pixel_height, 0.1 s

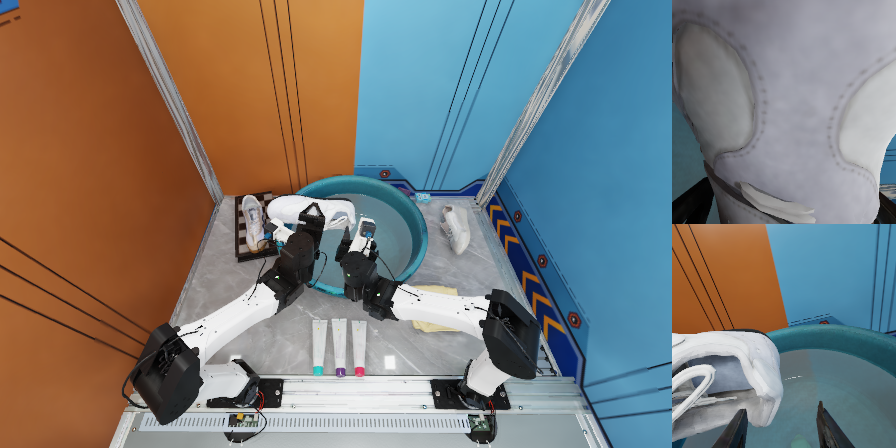R 54 606 473, 6 5 100, 97 22 -7, 49. L -67 584 505, 9 8 99, 21 -98 6, 94. Camera 882, 0 77 64, 100 0 0

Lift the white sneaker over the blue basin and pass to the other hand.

R352226275500497500499 L312218297500500500459
